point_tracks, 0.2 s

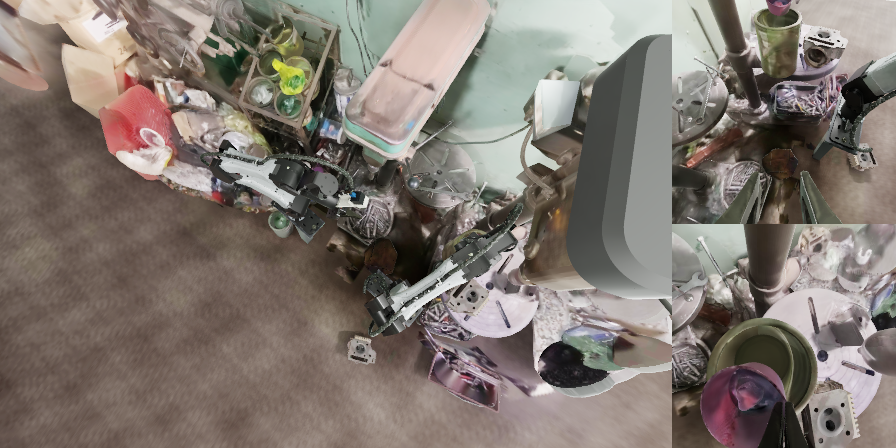R 433 78 969, 51 1 86, 62 69 -37, 4. L 71 -36 1009, 82 37 44, -28 93 -24, 30. Camera 1680, 0 -25 -97
0: (477.4, 253.2, 0.866)
1: (479.8, 247.6, 0.974)
2: (486.1, 253.4, 0.965)
10: (326.7, 196.3, 0.955)
11: (357.0, 219.6, 1.003)
12: (361.4, 204.7, 1.015)

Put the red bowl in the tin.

0: (479.6, 243.2, 0.876)
1: (483.7, 250.2, 0.979)
2: (488.0, 255.6, 0.969)
10: (325.4, 195.7, 0.959)
11: (355.5, 218.5, 1.009)
12: (359.5, 203.7, 1.021)
